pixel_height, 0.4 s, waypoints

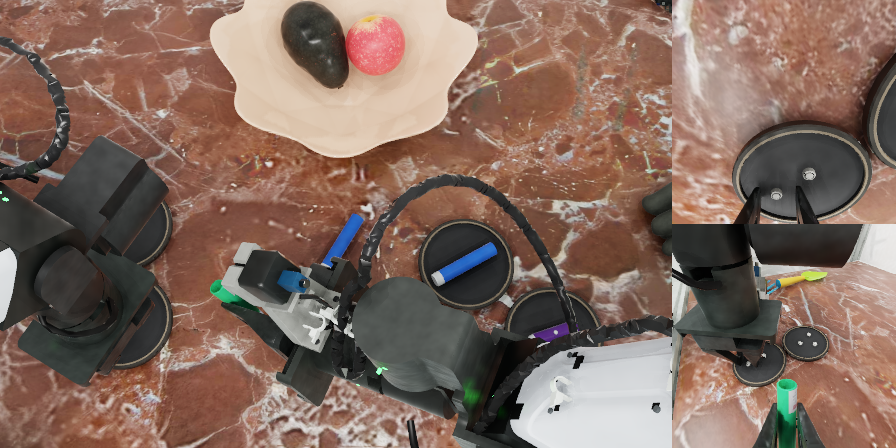R -83 626 168, -86 33 39, 41 0 91, 14. L -202 700 157, 0 100 -1, 50 1 87, 24. Camera 718, -1 94 35, 100 1 0

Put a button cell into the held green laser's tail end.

R241302091499500500492 L115335023500501499479
